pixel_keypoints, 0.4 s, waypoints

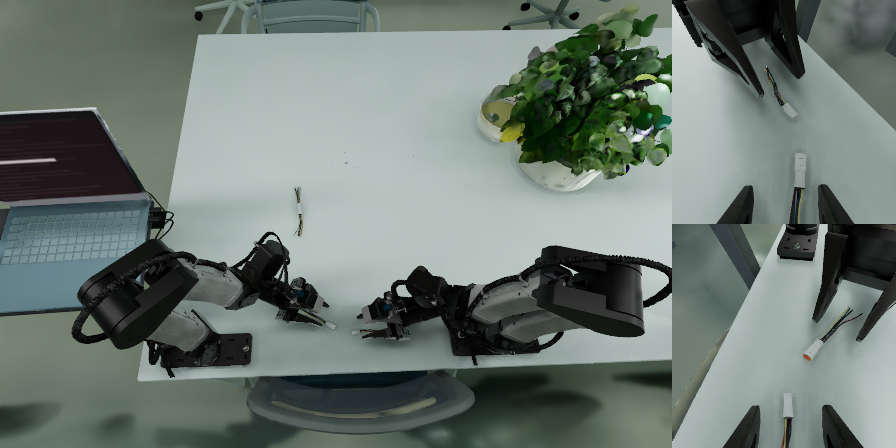R 66 233 799, -86 39 33, -21 -86 46, 41. L -36 211 822, 84 48 26, -36 84 -40, 42. Camera 858, 0 -46 -89

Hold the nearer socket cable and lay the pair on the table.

R578628500532675498525631502 L443607511483658503492626495
